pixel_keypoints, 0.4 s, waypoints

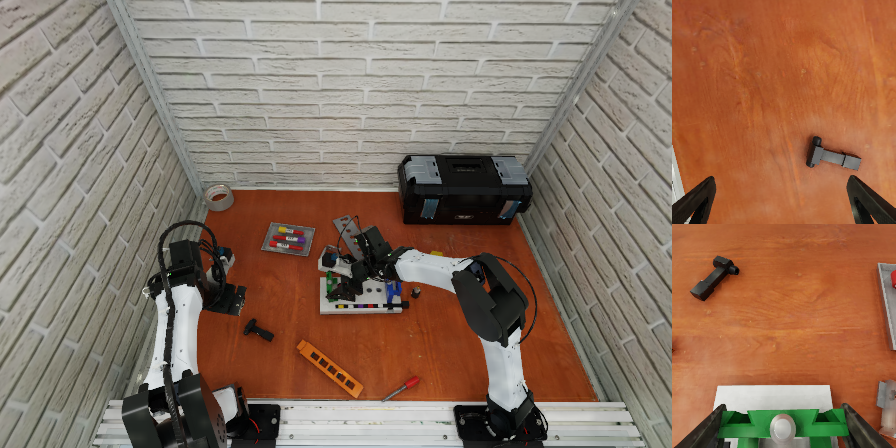R -17 169 928, -79 40 46, -2 -78 63, 76. L -281 187 824, 6 30 95, 98 15 -11, 93. Camera 895, 1 -62 -78

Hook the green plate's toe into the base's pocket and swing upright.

R533575515496605517496579490 L368604500411618499367605500
